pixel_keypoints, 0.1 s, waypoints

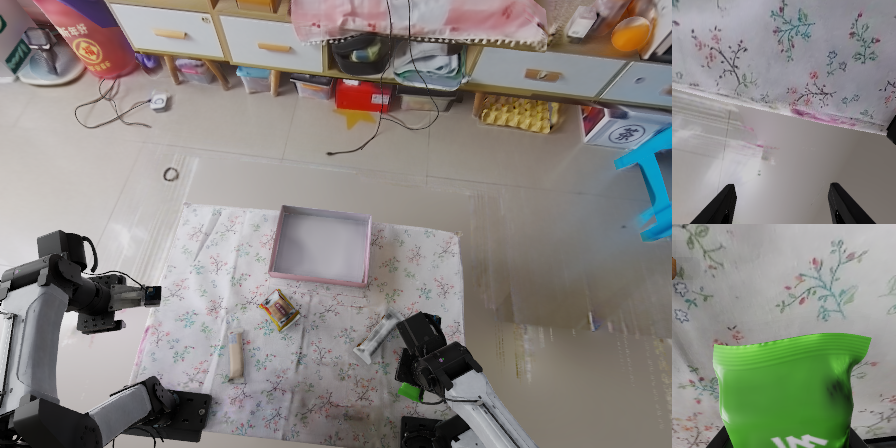R 177 331 817, -2 41 91, 95 29 -11, 55. L -457 185 782, -2 42 91, 15 90 -41, 62. Camera 920, 2 -41 -91

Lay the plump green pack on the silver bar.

R591713487563716484593719494 L254608501285660498290599502
